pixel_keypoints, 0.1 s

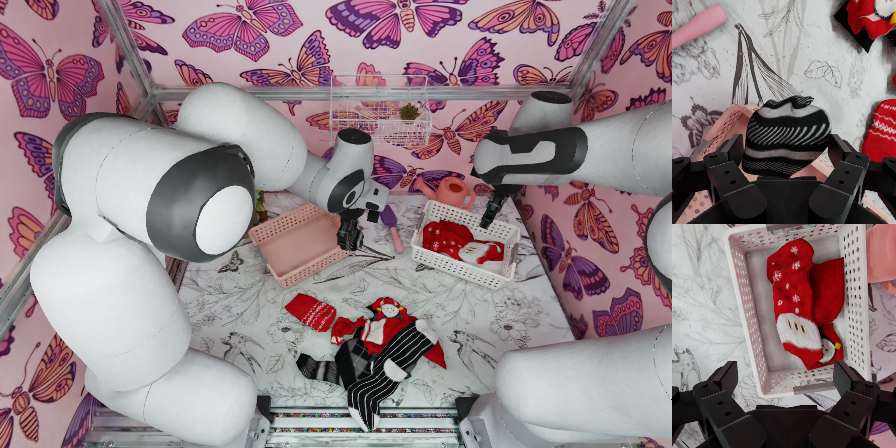R 398 -25 875, 0 64 77, 56 -64 53, 83. L 36 30 937, -1 64 77, -31 73 -61, 75. Camera 890, 0 -64 -77

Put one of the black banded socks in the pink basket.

L505463511501518523507497497
